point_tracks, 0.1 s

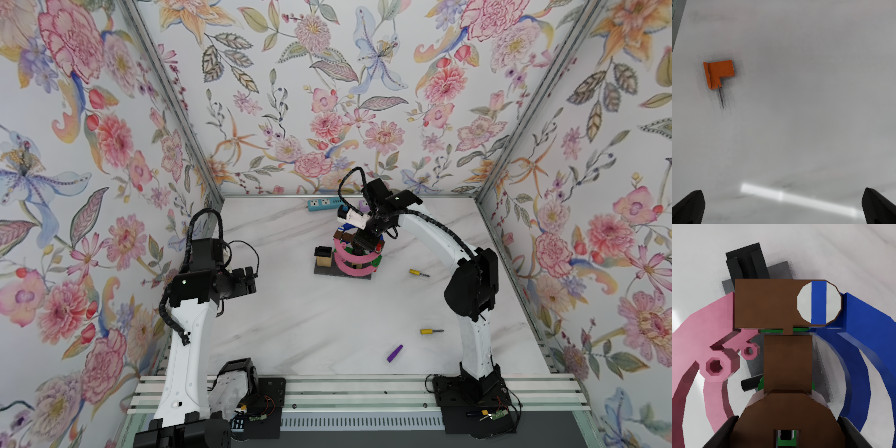R 74 51 897, -40 43 81, 41 -71 58, 54. L -279 166 760, -8 20 98, 97 -21 13, 90. Camera 892, 0 -63 -77
0: (378.6, 223.6, 0.800)
1: (354.9, 248.5, 0.876)
2: (363.3, 231.5, 0.918)
10: (218.9, 286.0, 0.643)
11: (253.6, 280.5, 0.767)
12: (212.6, 290.2, 0.753)

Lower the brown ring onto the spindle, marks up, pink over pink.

0: (378.8, 224.6, 0.801)
1: (357.6, 244.5, 0.889)
2: (361.3, 237.0, 0.908)
10: (218.9, 285.9, 0.643)
11: (253.5, 280.5, 0.767)
12: (212.6, 290.1, 0.753)
